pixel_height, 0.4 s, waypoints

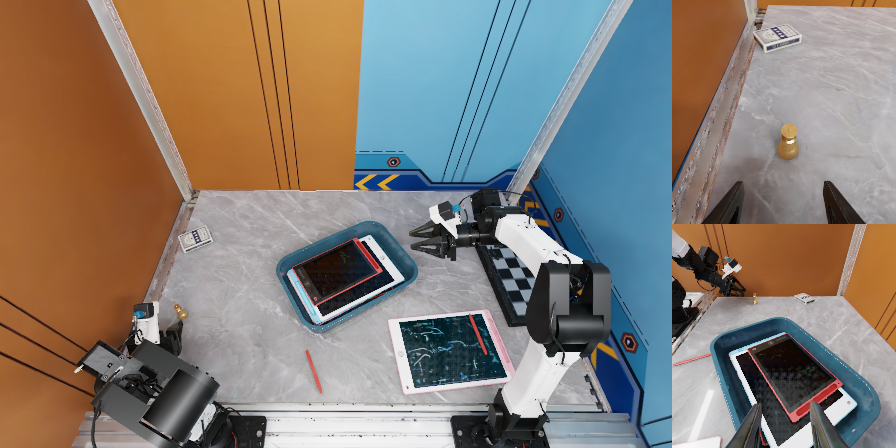R 196 661 504, -96 26 7, 7 -3 100, 36. L -418 817 351, -3 50 87, 100 -2 4, 58. Camera 875, 0 77 64, 100 0 0

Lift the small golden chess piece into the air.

R413240214498497503499 L172322049505504502499
